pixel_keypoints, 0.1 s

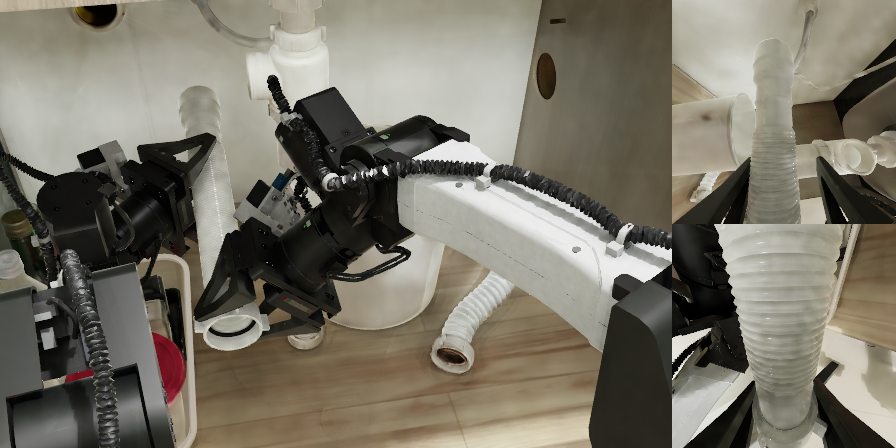R -98 87 666, -73 59 35, 65 41 64, 54. L -140 -64 796, 56 -61 56, 1 -67 -74, 62. Camera 772, 0 -76 -65

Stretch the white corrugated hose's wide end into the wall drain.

R488530500380633519408651481 L295517506371399531374440489
